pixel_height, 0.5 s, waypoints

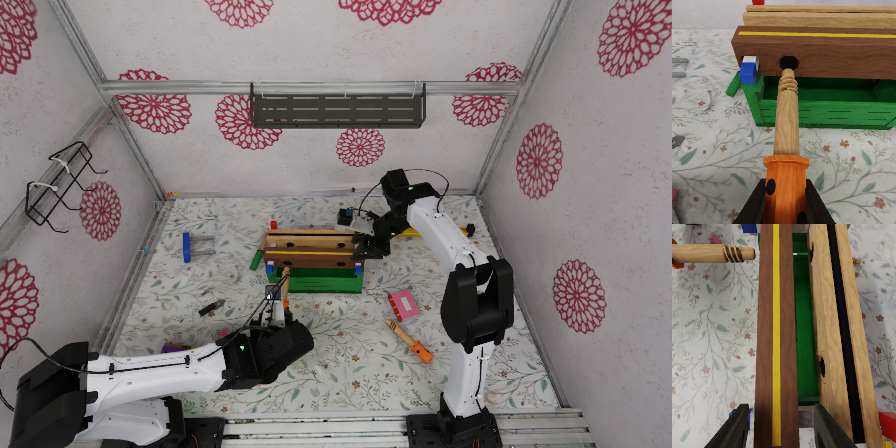R 43 694 497, -63 78 3, 4 -1 100, 48. L -136 743 349, 1 52 86, 100 0 -2, 26. Camera 881, -1 77 64, 100 1 0

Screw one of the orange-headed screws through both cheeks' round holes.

R348256152498503498501 L281312137500500500475
